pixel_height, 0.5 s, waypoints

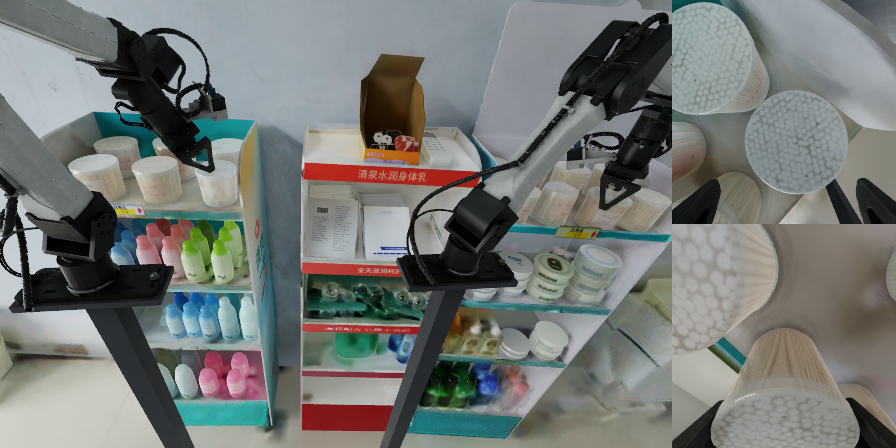R 636 334 635, -3 100 -2, 65 3 76, 80. L -276 301 655, 30 87 38, 66 10 -74, 93. Camera 408, 4 57 82, 100 -6 0

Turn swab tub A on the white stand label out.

R609194084503496495494 L199157107501500500501
